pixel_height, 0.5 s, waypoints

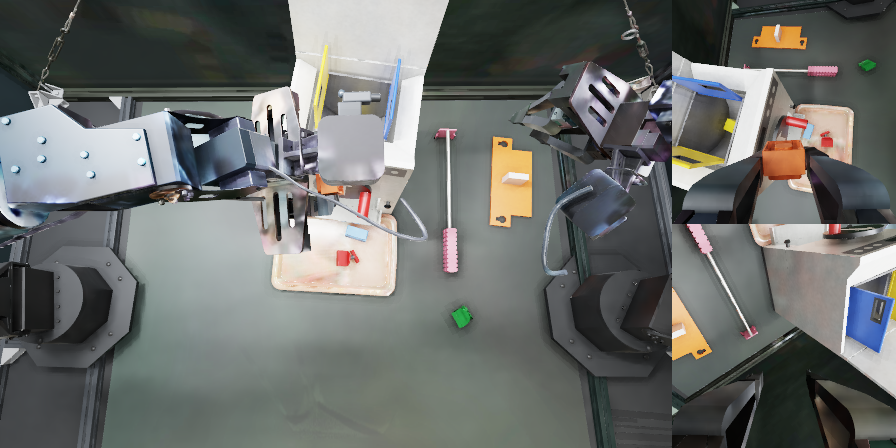R 225 425 215, -41 83 38, -81 -52 27, 35. L -14 417 144, 47 86 21, 6 20 -98, 28. Camera 703, -1 98 22, 100 1 0

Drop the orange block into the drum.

R529126278500500500501 L353094279506476505472
